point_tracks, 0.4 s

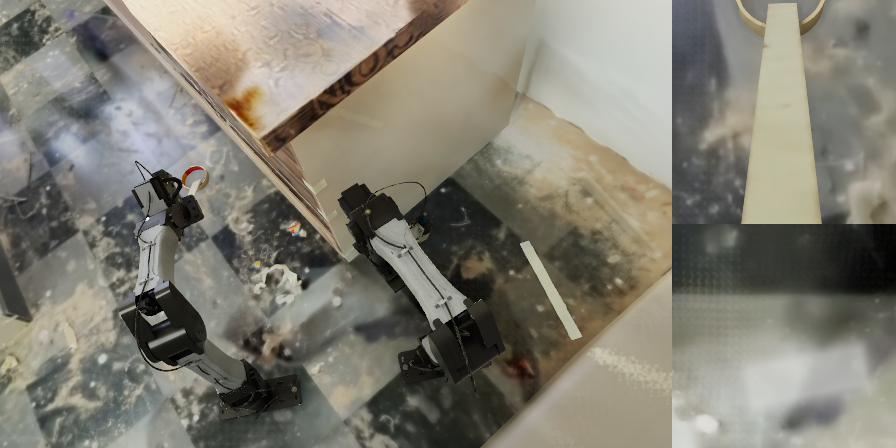R 113 94 980, 20 43 88, 60 66 -46, 91. L -382 -36 1184, -7 -18 98, 91 -42 -1, 25. Camera 1107, -20 -43 -88
0: (382.8, 246.1, 0.875)
1: (372.3, 250.2, 1.006)
2: (406.3, 286.9, 0.955)
10: (174.8, 217.8, 1.066)
11: (195.3, 206.5, 1.184)
12: (179.6, 213.8, 1.184)

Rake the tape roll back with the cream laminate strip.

0: (376.4, 258.0, 0.864)
1: (359.9, 266.3, 0.991)
2: (406.4, 290.3, 0.950)
10: (178.1, 240.9, 1.040)
11: (195.9, 233.2, 1.159)
12: (188.7, 236.6, 1.159)
